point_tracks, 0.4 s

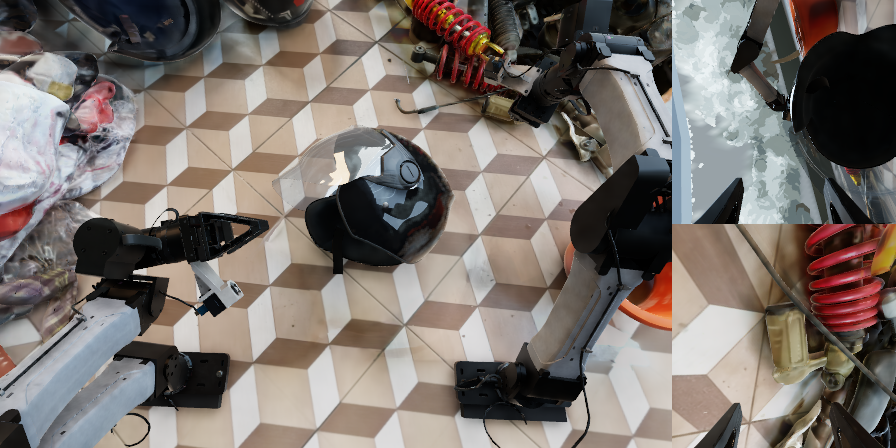R 387 -250 736, 8 -8 99, 47 -87 -11, 64. L -117 4 524, 98 -20 1, -1 -1 100, 60. Camera 731, -2 -32 -95
0: (555.2, 84.7, 0.616)
1: (513.5, 120.9, 0.740)
2: (535.0, 83.8, 0.731)
10: (175.9, 242.8, 0.523)
11: (261.8, 226.3, 0.564)
12: (250.1, 227.0, 0.484)

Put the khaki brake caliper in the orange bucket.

0: (551.0, 84.3, 0.634)
1: (512.7, 120.5, 0.758)
2: (529.5, 82.0, 0.748)
10: (176.0, 242.8, 0.523)
11: (261.9, 226.4, 0.564)
12: (250.2, 227.0, 0.484)
